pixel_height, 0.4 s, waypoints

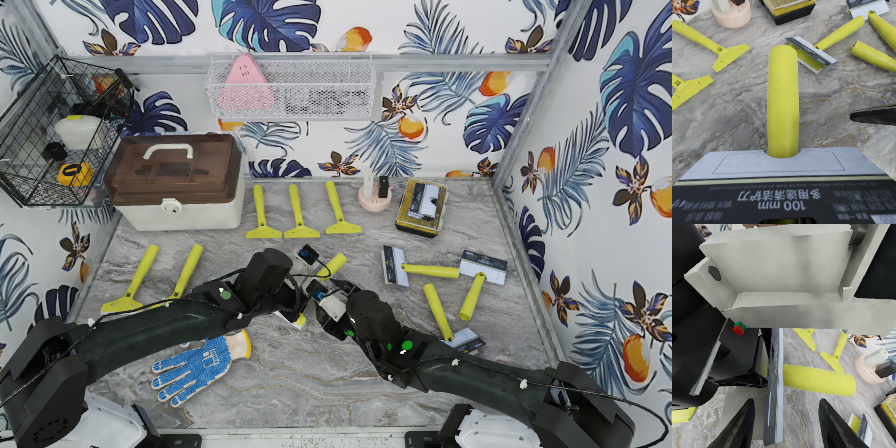R -18 719 394, -54 37 76, 62 -43 65, 50. L -60 748 418, 51 68 52, 72 0 -70, 23. Camera 883, 0 78 63, 100 0 0

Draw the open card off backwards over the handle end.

R326293164500500499457 L307289135500500500477
